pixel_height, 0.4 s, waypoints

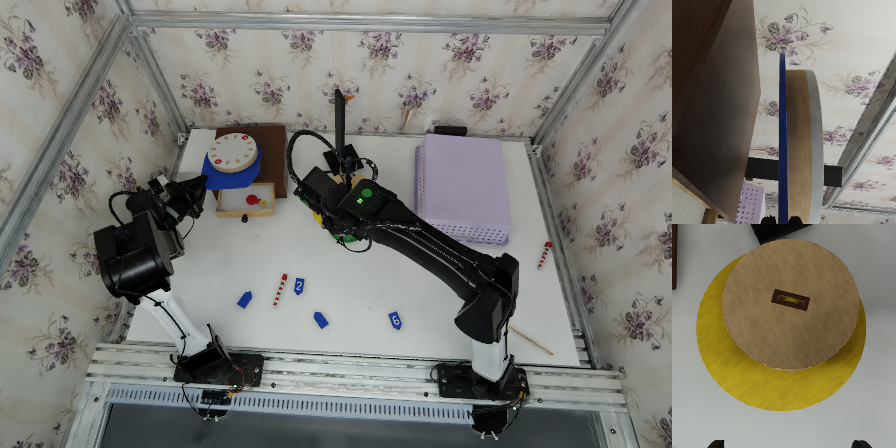R 19 710 449, 4 79 61, 100 -1 -5, 56. L -354 805 604, 46 7 89, -4 -99 10, 4. Camera 950, -1 86 50, 100 1 0

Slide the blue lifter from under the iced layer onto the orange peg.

R348210240500500500501 L254177180511561502496
